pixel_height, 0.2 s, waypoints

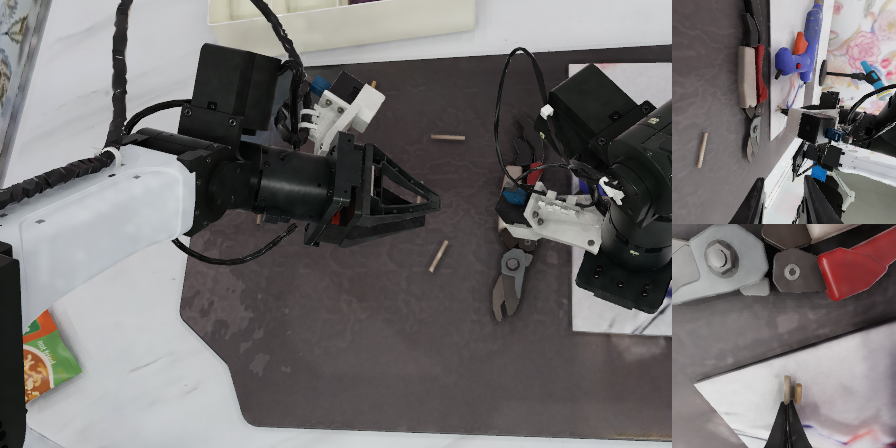R 130 697 239, -1 100 1, 45 -1 89, 2. L -42 618 283, 90 44 -7, 44 -90 -3, 28. Camera 719, -17 90 40, 98 18 0

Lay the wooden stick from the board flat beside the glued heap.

R622272026501500500498 L419206102501500500501
